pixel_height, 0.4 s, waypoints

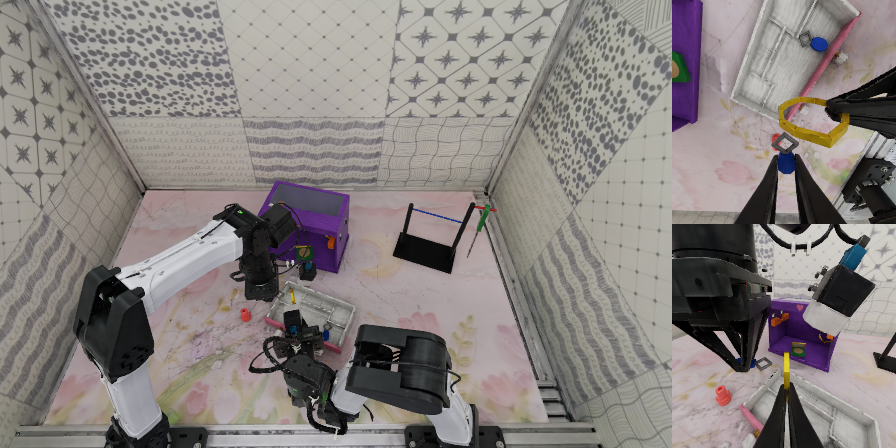R -87 751 359, -19 3 98, 98 -3 19, 4. L -150 743 396, 4 100 -2, 12 -2 -99, 18. Camera 884, 0 78 63, 100 -1 0

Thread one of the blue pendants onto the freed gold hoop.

R292312130500496500496 L268294142500500500496
